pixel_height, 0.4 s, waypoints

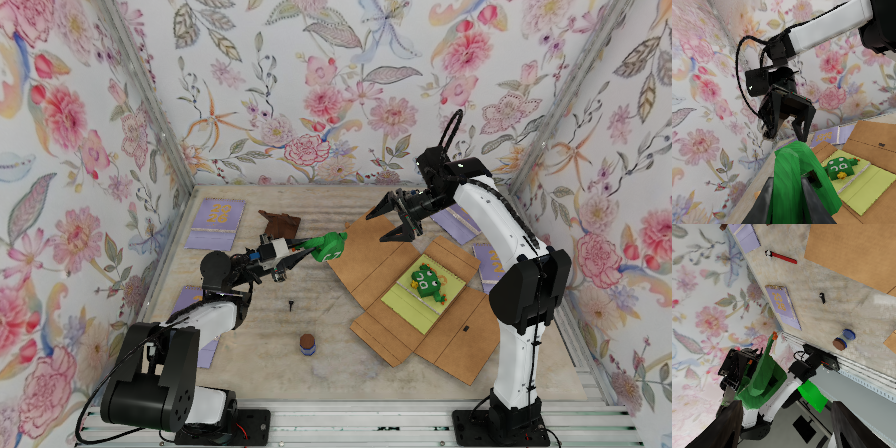R 101 615 500, -83 54 -12, 54 73 -42, 61. L -52 587 428, 94 -18 30, 35 44 -83, 17. Camera 878, 1 77 64, 100 -1 0

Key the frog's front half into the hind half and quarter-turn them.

R393230228541481485507 L308244294502498499483
